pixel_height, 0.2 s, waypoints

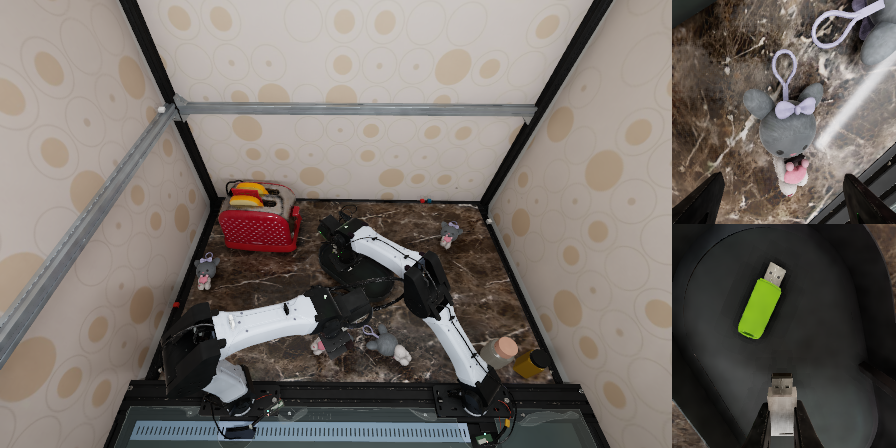R 53 848 541, 7 97 25, 85 -19 49, 16. L 1 797 290, 5 97 22, 49 17 -86, 88. Camera 893, 1 76 65, 100 -2 0

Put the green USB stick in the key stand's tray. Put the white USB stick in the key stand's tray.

R348268023497500497485 L331333083499499501501
